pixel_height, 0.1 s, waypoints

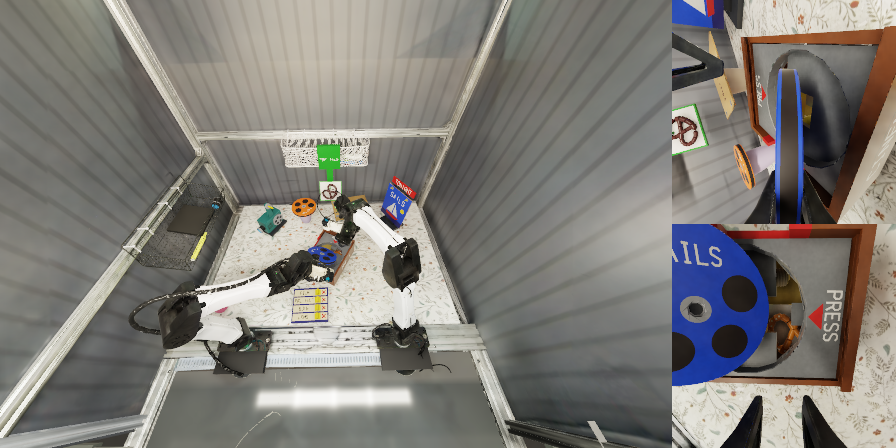R 14 735 488, -22 97 5, 46 6 88, 29. L -101 749 412, 37 59 72, -28 81 -53, 14. Camera 901, -2 78 63, 100 2 0

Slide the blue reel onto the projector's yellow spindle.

R343238194509501504501 L315251205503497485486
